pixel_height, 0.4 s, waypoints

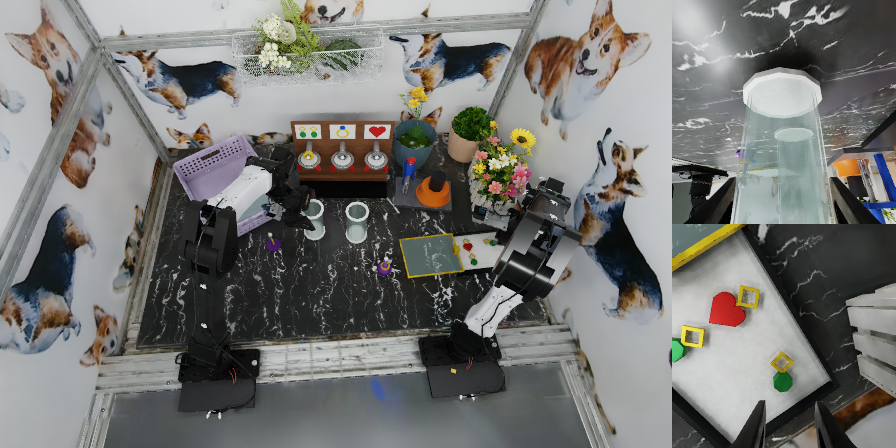R 443 909 511, -12 97 23, 42 -16 89, 33. L -87 884 566, 55 83 -5, 16 -5 99, 62. Camera 977, -2 85 52, 100 2 0

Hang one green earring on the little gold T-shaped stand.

R500237069500500499499 L313220098495499498482
